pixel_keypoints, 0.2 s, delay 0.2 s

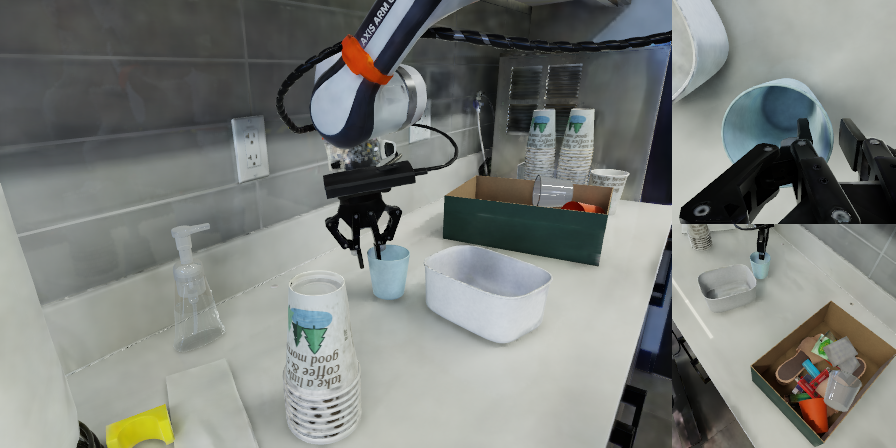R 60 63 738, 17 94 30, -98 19 -3, 24. Camera 373, -4 -95 -32

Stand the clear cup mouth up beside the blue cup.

R523422488544517489523523489
